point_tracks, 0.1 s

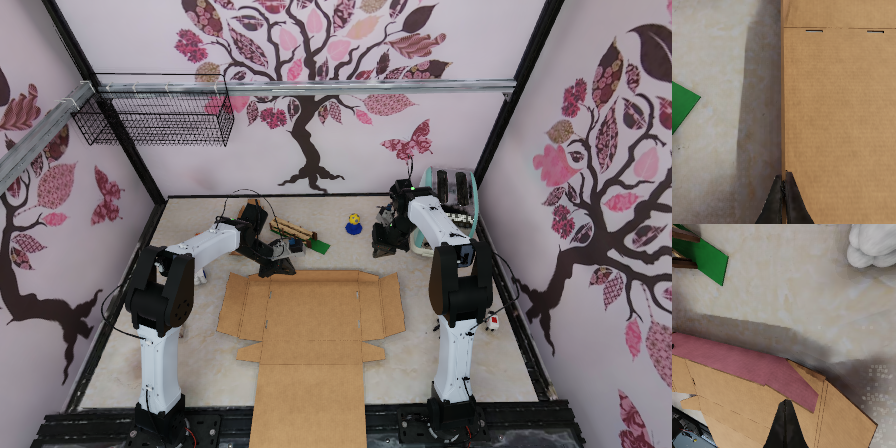R 114 83 946, -42 58 70, 91 25 33, 0. L -129 136 964, 66 50 56, 1 74 -67, 3. Camera 879, 0 -65 -76
0: (399.2, 229.4, 0.862)
1: (373.0, 252.5, 0.943)
2: (379.1, 254.0, 0.949)
10: (259.0, 252.1, 0.896)
11: (291.3, 274.0, 0.956)
12: (291.9, 267.6, 0.971)

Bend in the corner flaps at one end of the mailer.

0: (398.8, 231.0, 0.864)
1: (372.5, 254.7, 0.943)
2: (378.6, 256.3, 0.950)
10: (259.0, 251.9, 0.898)
11: (290.9, 273.2, 0.961)
12: (291.4, 267.4, 0.974)
